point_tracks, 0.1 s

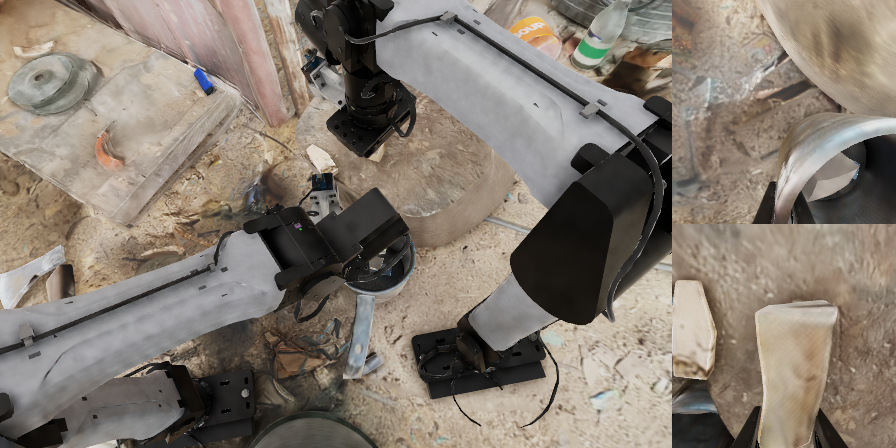R 53 -121 537, 10 23 97, 71 -70 9, 36. L 1 48 569, 10 2 100, 99 -9 -9, 11. Camera 643, -5 -39 -92
0: (370.6, 95.7, 0.421)
1: (358.4, 154.9, 0.535)
2: (384.6, 129.4, 0.540)
10: (327.5, 261.0, 0.449)
11: (346.6, 253.7, 0.567)
12: (326.9, 255.4, 0.570)

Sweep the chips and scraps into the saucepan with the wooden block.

0: (370.6, 96.3, 0.422)
1: (361.6, 153.2, 0.536)
2: (382.5, 132.8, 0.540)
10: (328.8, 260.5, 0.441)
11: (338.4, 249.6, 0.561)
12: (325.7, 251.9, 0.561)
